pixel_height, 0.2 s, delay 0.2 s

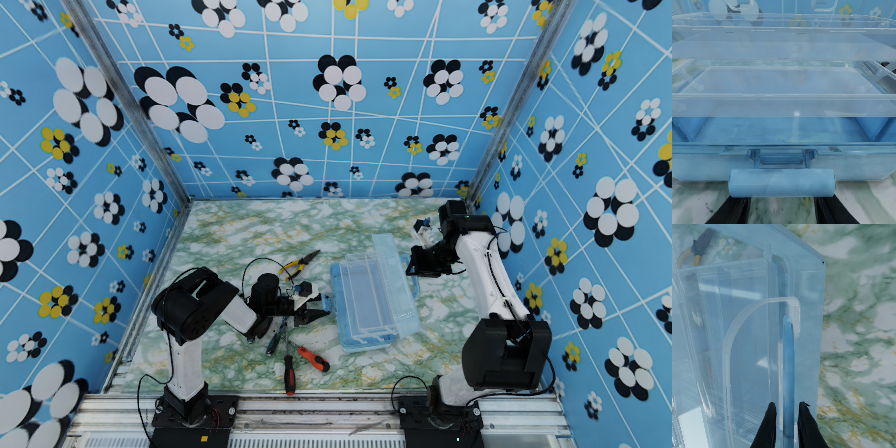R 198 704 409, -39 91 14, 92 37 12, 16. L -39 838 376, 96 24 12, 13 -1 -99, 45. Camera 901, -1 77 63, 100 1 0

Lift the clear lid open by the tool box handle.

R417272216494499500499 L325305063500500500489
